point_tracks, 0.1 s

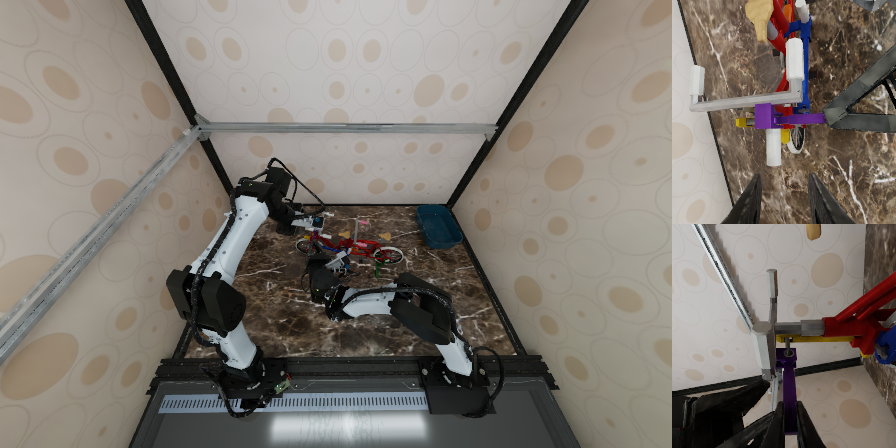R -76 66 700, -17 -80 58, -27 60 75, 10. L -114 11 695, 35 35 87, -20 94 -29, 33. Camera 793, 1 -65 -76
0: (318.1, 276.2, 0.631)
1: (314.6, 240.8, 0.689)
2: (313.1, 245.4, 0.711)
10: (282.1, 213.5, 0.590)
11: (300.4, 234.7, 0.687)
12: (304.3, 220.0, 0.703)

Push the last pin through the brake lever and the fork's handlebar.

0: (318.1, 276.2, 0.631)
1: (314.4, 241.5, 0.693)
2: (313.3, 244.6, 0.708)
10: (280.5, 211.7, 0.578)
11: (300.0, 232.5, 0.676)
12: (304.0, 217.2, 0.690)
